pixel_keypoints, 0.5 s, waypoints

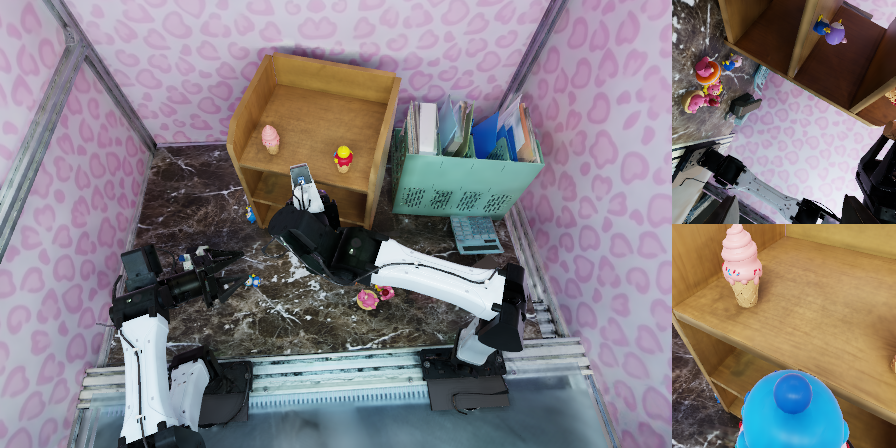R -61 -57 743, -20 -63 75, 97 -24 6, 34. L -204 91 783, 84 -29 45, -3 -86 -51, 55. Camera 972, -1 -47 -88

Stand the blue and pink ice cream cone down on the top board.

R461465530458407522468406518 L348596504403542500408588505
